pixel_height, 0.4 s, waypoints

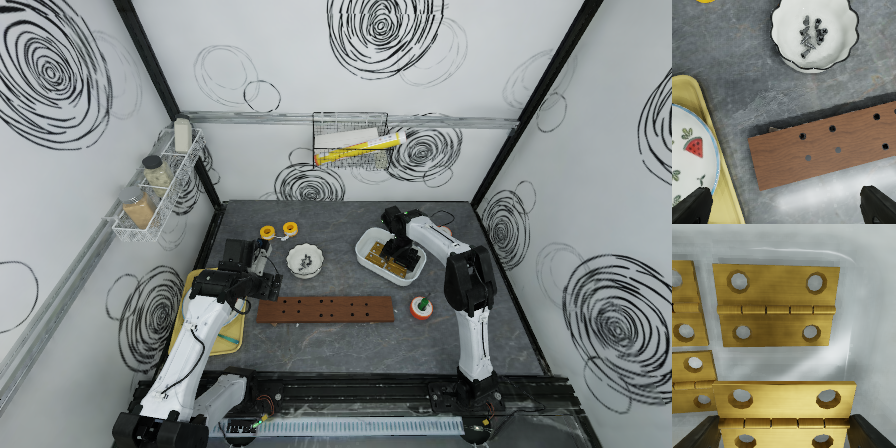R 237 842 517, 8 100 1, 83 -6 -55, 76. L -188 700 371, 12 86 49, 98 -1 -22, 89. Camera 900, 2 77 64, 100 -2 0

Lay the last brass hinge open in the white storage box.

R396268039502500501495 L264282199500500500501
